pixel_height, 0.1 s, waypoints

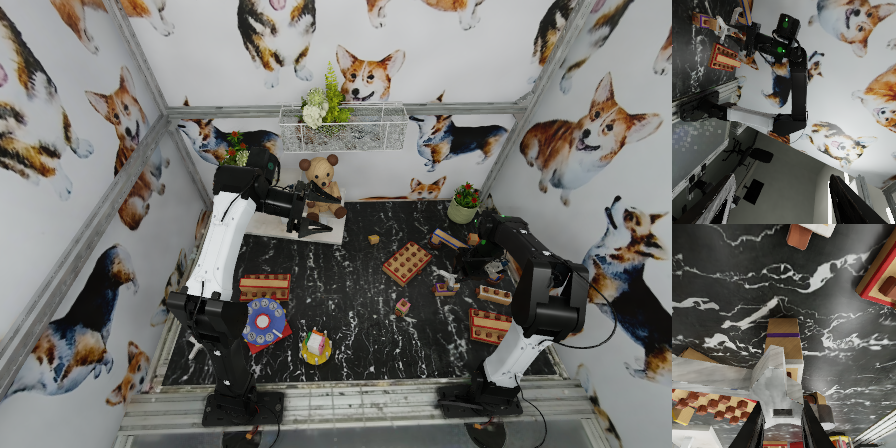R 377 788 463, -26 97 -1, 5 1 -100, 26. L -13 465 430, 96 26 -7, 26 -90 33, 67. Camera 884, 0 76 65, 100 0 0

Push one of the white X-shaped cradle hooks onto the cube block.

R456278088497501500474 L331215419500500500501
